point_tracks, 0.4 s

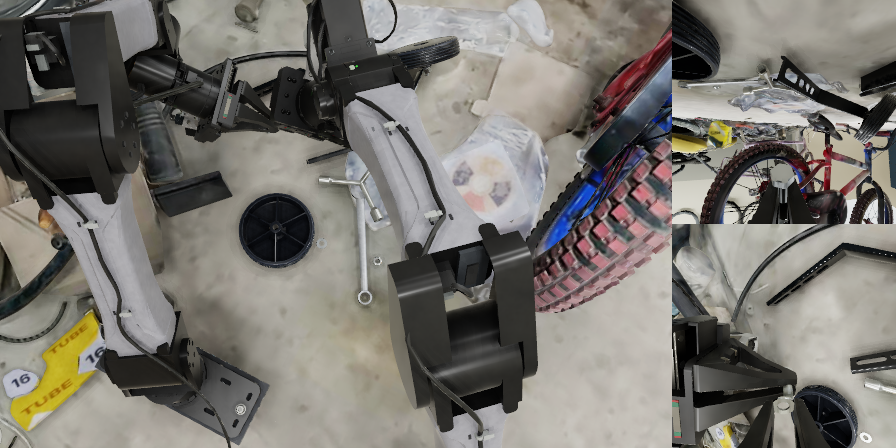R -66 -146 748, -50 -5 87, 85 18 50, 16. L -92 -139 785, 83 29 48, 17 -94 28, 7. Camera 851, 0 -26 -97
0: (330.6, 101.9, 0.644)
1: (274.0, 110.2, 0.739)
2: (298.3, 117.6, 0.757)
10: (187.7, 88.6, 0.727)
11: (272.0, 115.2, 0.789)
12: (268.1, 132.6, 0.781)

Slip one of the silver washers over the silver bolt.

0: (330.6, 101.9, 0.644)
1: (275.9, 110.8, 0.740)
2: (296.5, 117.1, 0.755)
10: (186.3, 83.0, 0.717)
11: (271.2, 111.4, 0.779)
12: (268.4, 124.5, 0.773)
